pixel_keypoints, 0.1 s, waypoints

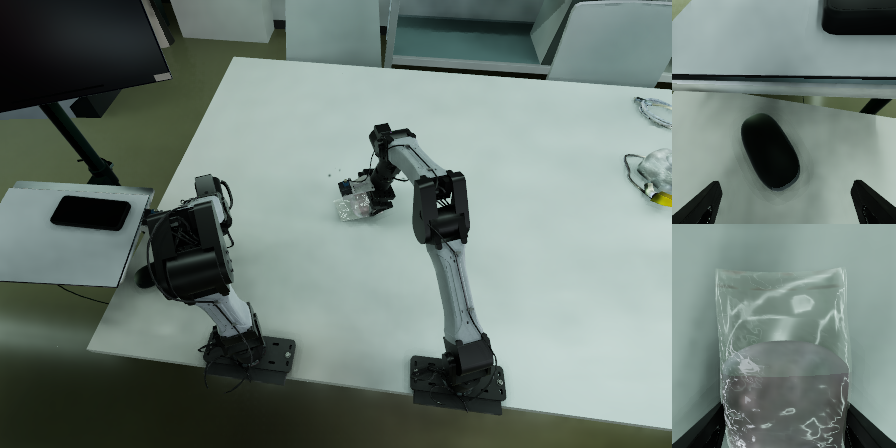R 93 -65 1057, -26 53 80, -27 -84 47, 79. L -410 58 890, -82 38 42, -8 -81 58, 94. Camera 858, -1 -56 -83

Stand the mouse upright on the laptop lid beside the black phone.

R546429505534481514529457496 L375524547334521505335577528
